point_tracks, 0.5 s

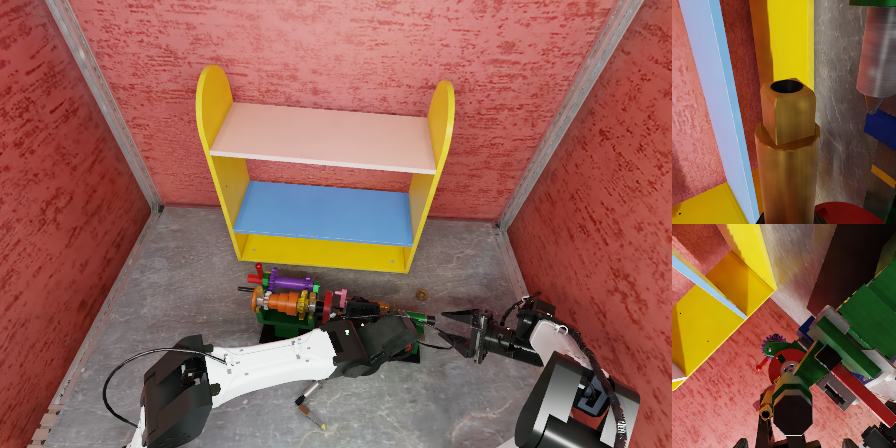R 244 225 787, -83 -13 54, -11 99 6, 44. L 47 176 780, 0 -31 95, -10 95 31, 18. Camera 882, 3 -66 -75
0: (503.7, 341.4, 0.721)
1: (447.1, 310.7, 0.785)
2: (443.3, 338.8, 0.789)
10: (361.3, 336.7, 0.666)
11: (356.3, 310.9, 0.786)
12: (358.5, 295.9, 0.774)

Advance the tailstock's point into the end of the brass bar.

0: (503.7, 341.3, 0.722)
1: (447.1, 310.6, 0.785)
2: (443.4, 338.5, 0.789)
10: (361.4, 338.0, 0.676)
11: (356.4, 308.9, 0.793)
12: (357.4, 301.1, 0.787)
